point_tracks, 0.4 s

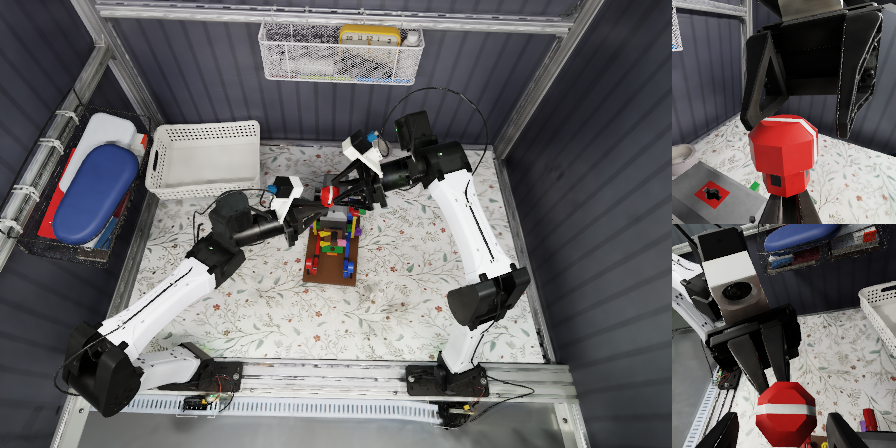R 6 -67 737, -95 25 19, -6 -73 68, 54. L -34 -33 764, 92 -30 25, 39 76 -51, 10. Camera 981, 2 -48 -88
0: (396.9, 174.3, 0.714)
1: (340.1, 203.4, 0.711)
2: (337.8, 179.1, 0.762)
10: (264.8, 225.4, 0.734)
11: (322.7, 213.6, 0.756)
12: (317.4, 202.8, 0.772)

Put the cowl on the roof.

0: (388.9, 176.6, 0.717)
1: (332.3, 205.5, 0.718)
2: (331.3, 181.2, 0.769)
10: (264.8, 225.4, 0.734)
11: (322.1, 212.4, 0.758)
12: (318.0, 204.0, 0.770)
